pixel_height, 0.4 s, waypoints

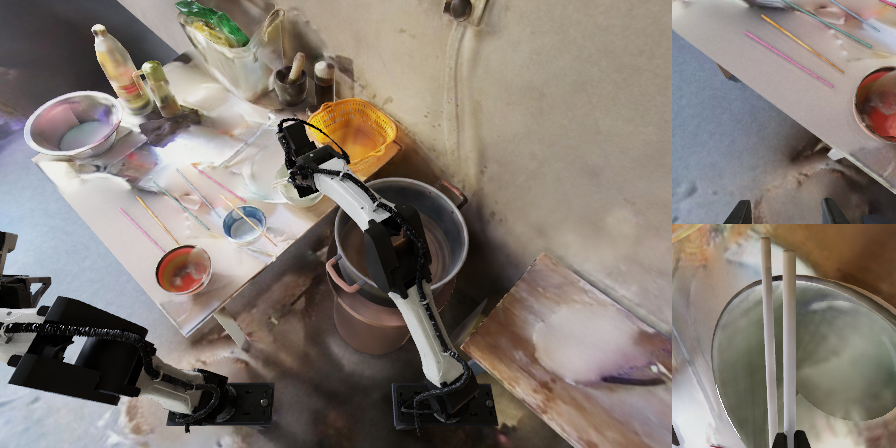R -74 777 613, -16 82 55, 37 57 -74, 4. L -512 625 256, 5 71 70, 100 1 -8, 34. Camera 877, 2 86 52, 100 -2 0

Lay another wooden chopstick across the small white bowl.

R304182076496499498496 L034282252500500500501
